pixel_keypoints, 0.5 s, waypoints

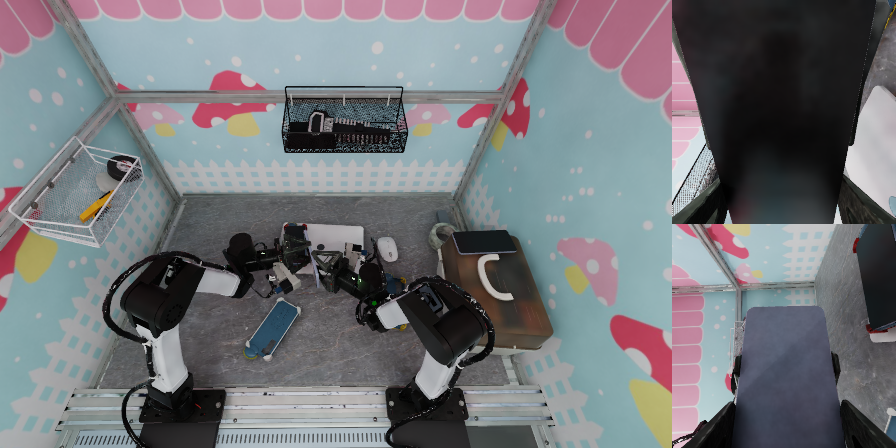R -56 106 841, -82 -43 37, 1 65 76, 75. L -81 81 862, 98 -16 15, -1 64 77, 75. Camera 896, 1 -63 -78

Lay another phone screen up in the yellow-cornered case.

R516589499479538488481573510 L431552500473553495471528505
